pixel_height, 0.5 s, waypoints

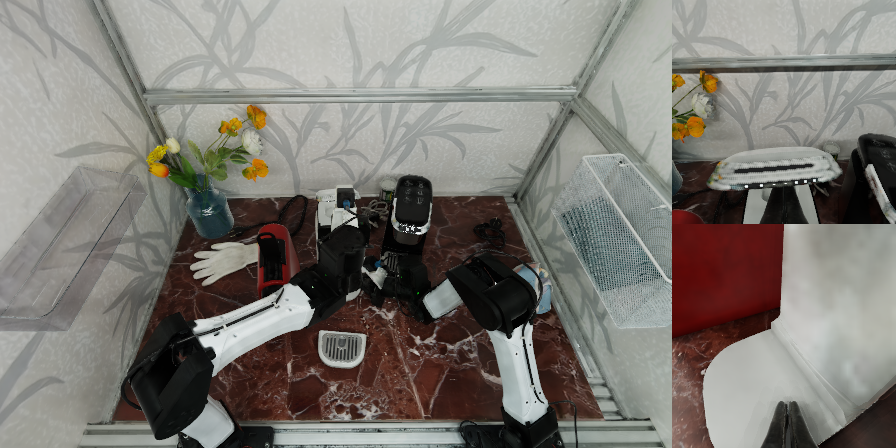R 47 840 502, -86 32 38, 40 -2 92, 0. L 7 530 501, -4 2 100, 100 3 4, 0. Camera 861, -1 76 65, 100 1 0

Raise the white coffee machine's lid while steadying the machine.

R356285007495501497500 L337172379500500499500
